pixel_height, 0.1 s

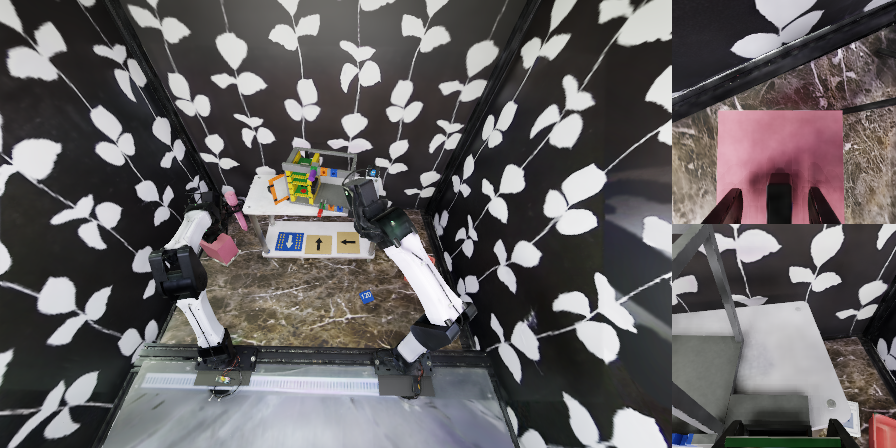R 107 472 491, 16 43 89, 98 0 -18, 49. L -509 765 557, -44 88 20, 42 0 91, 39. Camera 908, 2 77 64, 100 -2 0

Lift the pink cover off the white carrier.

R368199437500500500457 L212237139500500498499
